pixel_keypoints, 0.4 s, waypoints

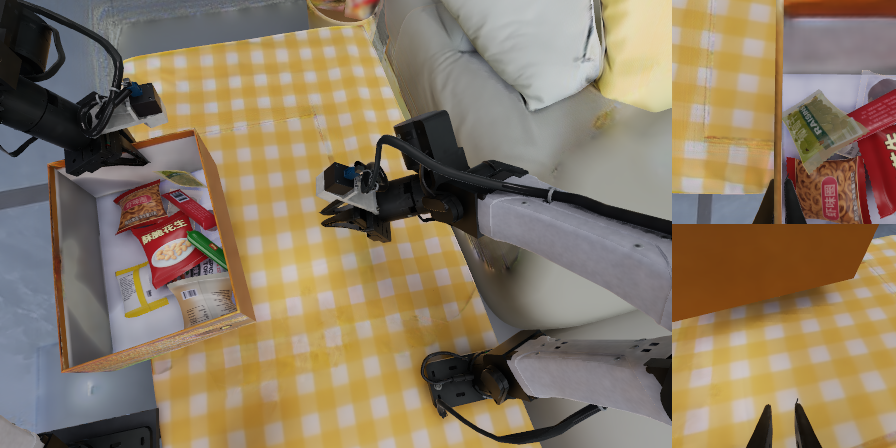R -11 -10 547, -86 20 47, -2 -93 36, 14. L -302 -101 533, 35 22 91, 33 88 -34, 4. Camera 612, 9 -34 -93

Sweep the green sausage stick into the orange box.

R565464501494503502493477499 L274329536343394535341379531
